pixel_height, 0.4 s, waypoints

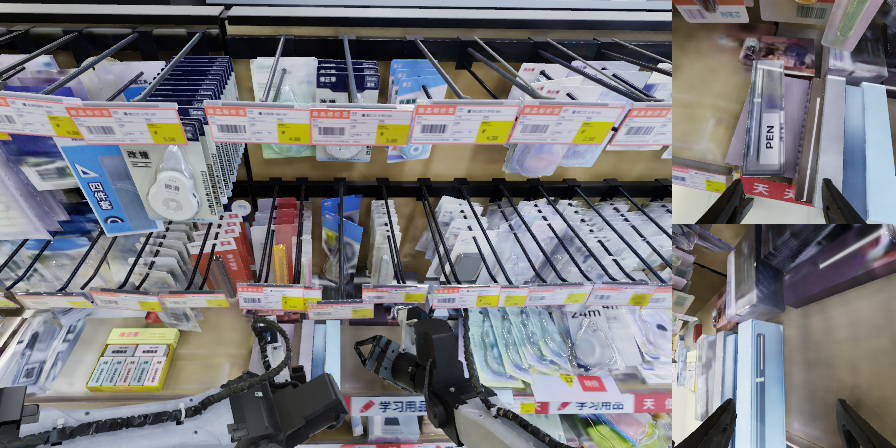R 82 686 344, -56 59 59, 71 70 -3, 73. L -95 641 282, -13 66 74, 98 -2 19, 55. Camera 749, 1 69 73, 100 -1 0

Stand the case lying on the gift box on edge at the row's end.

R371354064500500500501 L269372103495501502516
